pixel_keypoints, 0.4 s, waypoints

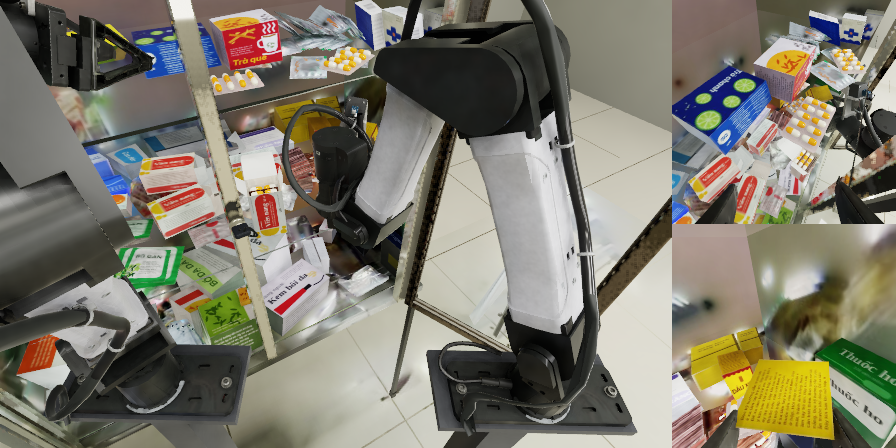R 31 -150 673, 18 -65 74, 98 20 -6, 58. L -238 -186 412, 53 -20 82, 82 38 -43, 65. Camera 482, 0 -72 -70

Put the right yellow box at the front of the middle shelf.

R524463431504411457545421466 L147213500310261497265238502
